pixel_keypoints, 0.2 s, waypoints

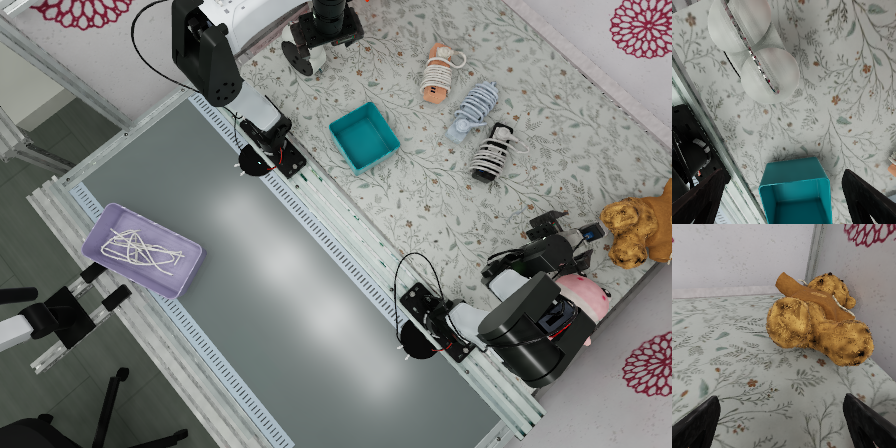R 539 22 784, 88 -35 33, 43 88 -22, 92. L -21 -387 766, -6 5 100, 93 -35 8, 92. Camera 864, 0 -17 -99

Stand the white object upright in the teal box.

R701544500 L484160509500192510458237503
